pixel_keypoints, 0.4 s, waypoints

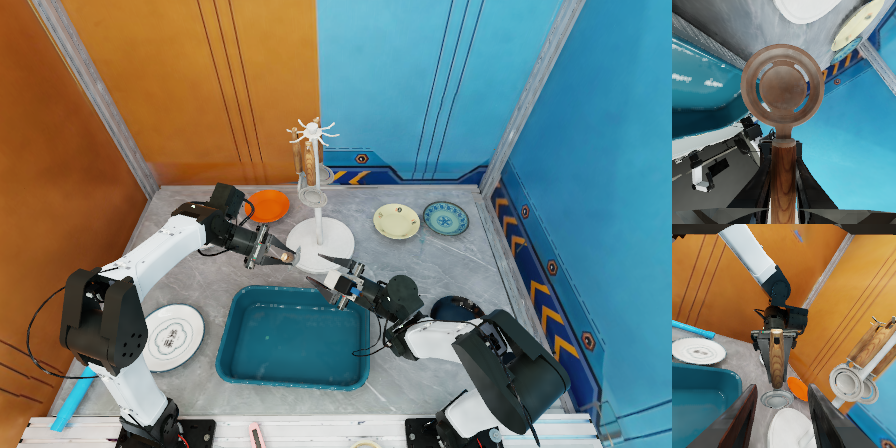R -40 94 735, -89 -44 14, 45 -89 7, 51. L -108 76 797, 88 36 30, 34 -93 11, 23. Camera 868, 0 -64 -77

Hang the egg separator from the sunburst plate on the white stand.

R512589520455580519469530523 L403523500456538499451561500
